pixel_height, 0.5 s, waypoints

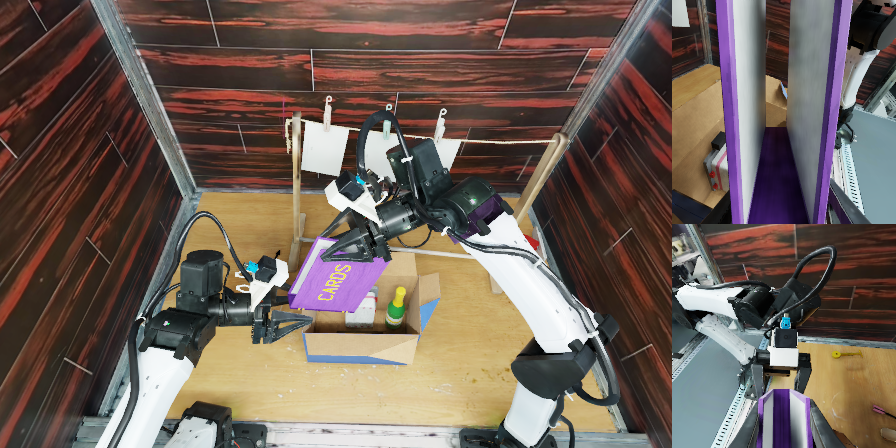R -16 461 322, -91 32 -26, -22 16 96, 32. L -60 596 283, 96 23 13, 19 -22 -96, 56. Camera 893, 0 78 63, 100 0 0

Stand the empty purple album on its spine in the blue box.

R338254406503508477489 L279300343504498497501
